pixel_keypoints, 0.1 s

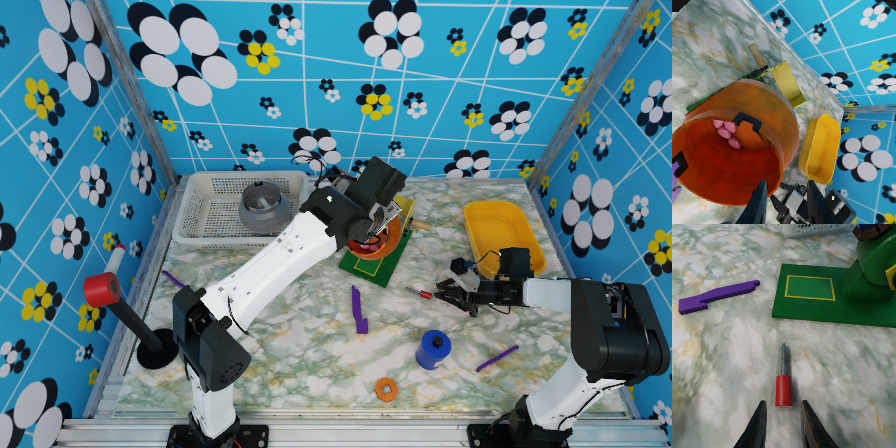R 259 167 933, -82 7 57, 35 -73 59, 26. L 84 -24 770, 28 -9 96, 70 -66 -26, 31. Camera 876, 2 -62 -78

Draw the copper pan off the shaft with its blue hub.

R654602500602613498605586502 L532491509553475508537497506
